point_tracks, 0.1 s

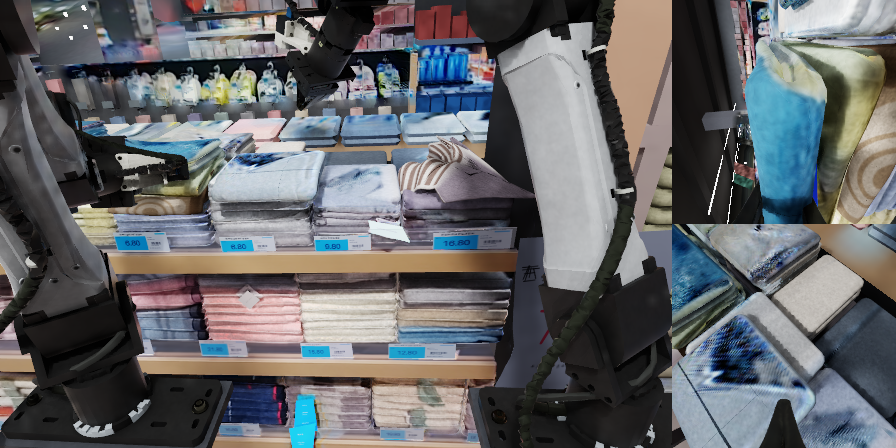R -57 -205 684, -43 45 78, 73 -34 60, 0. L -319 -93 650, 5 -24 97, 4 97 24, 23. Camera 347, -5 -89 -45
0: (332.7, 47.7, 0.590)
1: (297.9, 104.4, 0.678)
2: (307.0, 102.5, 0.690)
10: (91.2, 175.7, 0.533)
11: (140.7, 179.8, 0.655)
12: (136.5, 153.2, 0.645)

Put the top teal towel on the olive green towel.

0: (332.6, 47.6, 0.590)
1: (297.8, 104.3, 0.678)
2: (307.0, 102.4, 0.690)
10: (91.4, 175.7, 0.533)
11: (140.6, 177.2, 0.654)
12: (137.2, 155.7, 0.645)
